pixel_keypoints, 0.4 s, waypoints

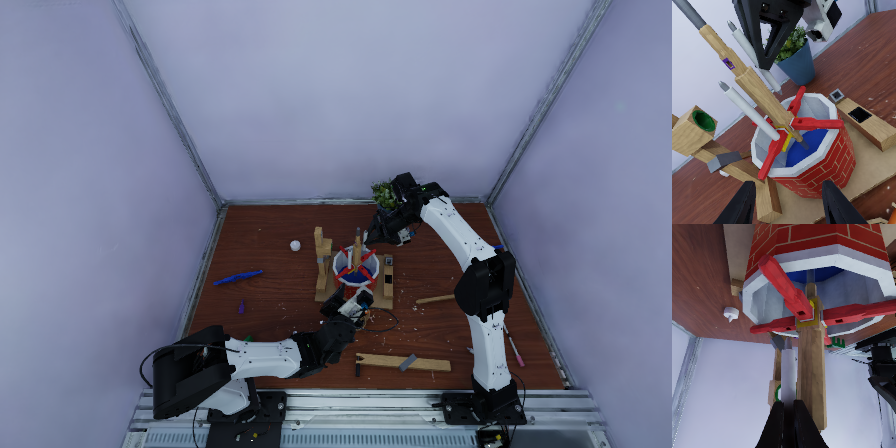R 94 49 850, -68 52 52, 15 79 -59, 10. L 38 191 792, 30 -58 76, 78 60 15, 50. Camera 895, -3 -64 -77

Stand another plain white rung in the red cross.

R561497510529526501530535507 L501657500524613501503590499
